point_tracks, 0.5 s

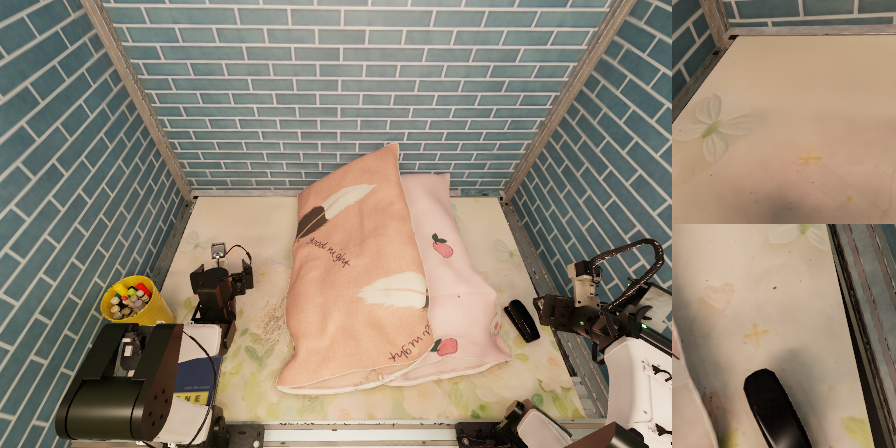R 496 183 690, 9 -4 99, 99 14 -9, 81. L -297 111 806, -29 -47 83, 95 -8 29, 96. Camera 801, 1 -64 -77
0: (595.9, 324.7, 0.570)
1: (532.6, 301.4, 0.694)
2: (579.5, 308.8, 0.685)
10: (222.8, 296.4, 0.706)
11: (246.3, 263.4, 0.823)
12: (199.8, 268.5, 0.789)

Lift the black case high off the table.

0: (607.3, 343.7, 0.573)
1: (537.1, 321.3, 0.691)
2: (580.4, 321.2, 0.694)
